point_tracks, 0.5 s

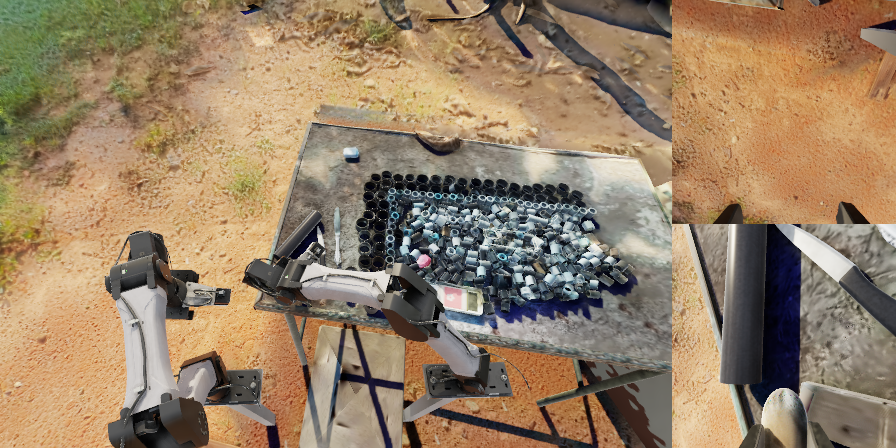R -117 123 970, -4 -16 99, 74 66 14, 24. L -335 177 822, 2 35 94, -2 94 -35, 51. Camera 955, 0 -55 -83
0: (289.1, 283.4, 0.852)
1: (287.1, 263.8, 0.967)
2: (299.1, 274.1, 0.973)
10: (167.5, 291.2, 0.710)
11: (189.0, 316.1, 0.810)
12: (194.0, 284.9, 0.835)

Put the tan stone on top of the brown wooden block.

0: (289.3, 286.3, 0.870)
1: (288.3, 267.2, 0.985)
2: (298.9, 276.4, 0.990)
10: (167.5, 291.2, 0.710)
11: (189.0, 316.2, 0.809)
12: (194.1, 284.7, 0.835)
